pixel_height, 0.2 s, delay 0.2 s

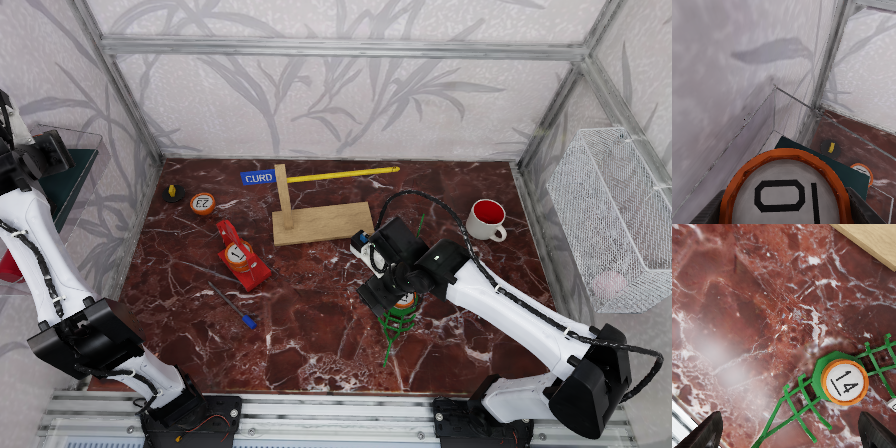R 93 764 369, -29 91 30, 72 0 69, 87. L -541 537 529, -36 53 76, 90 0 43, 68. Camera 945, 1 82 57, 100 -1 0

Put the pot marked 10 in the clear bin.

R378286181500500500501 L043155400497500498490
